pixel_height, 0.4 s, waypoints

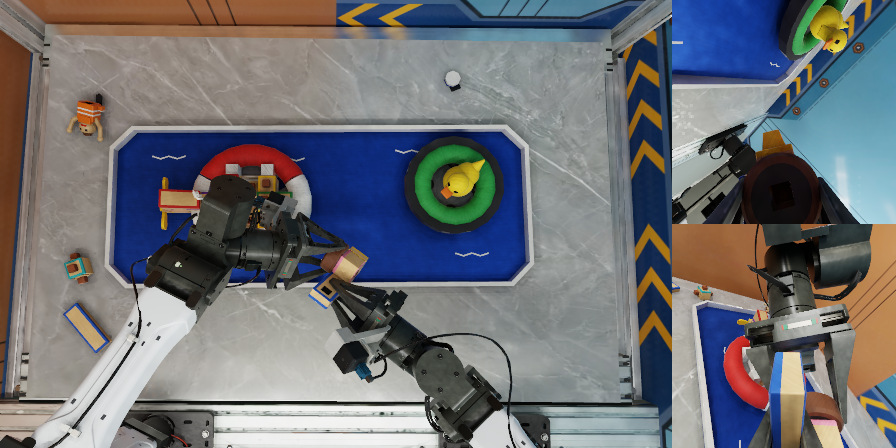R 3 657 -33, -79 14 60, 46 -50 73, 15. L -5 680 19, 90 42 -6, 36 -68 63, 51. Camera 860, 1 100 10, 100 -1 0

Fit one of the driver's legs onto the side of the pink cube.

R332296185494495496522 L331250194507500497459
